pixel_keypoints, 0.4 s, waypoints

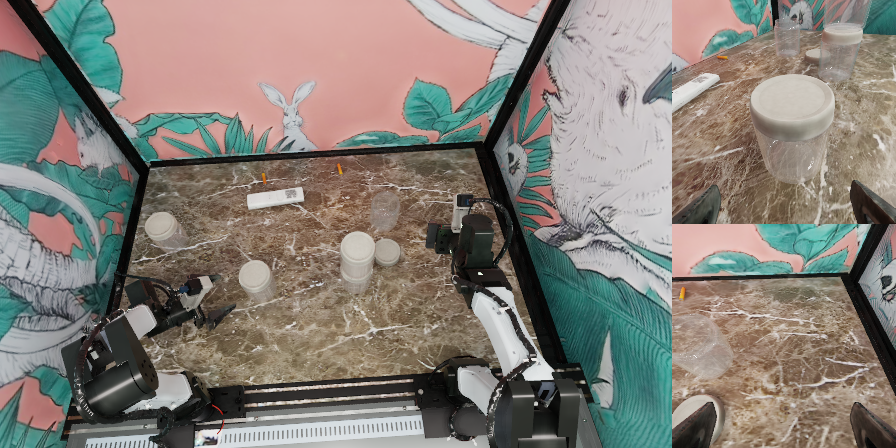R 281 0 921, 2 -47 88, 100 0 -2, 90. L -285 173 948, 80 -32 51, 55 74 -39, 89. Camera 992, -2 -49 -87

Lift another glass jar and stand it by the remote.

R627539500589500500637500500 L348636510405632501385577508
